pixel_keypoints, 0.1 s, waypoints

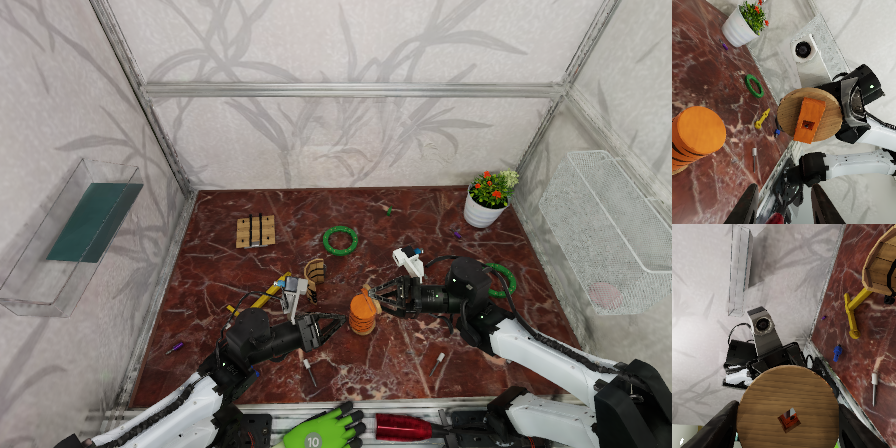R 81 155 719, -99 1 10, 10 44 89, 66. L 3 197 715, 92 -23 33, 29 -19 -94, 37. Camera 885, 1 -63 -78

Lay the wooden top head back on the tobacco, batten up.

R598609495541596489538611481 L449662481507627466501620463
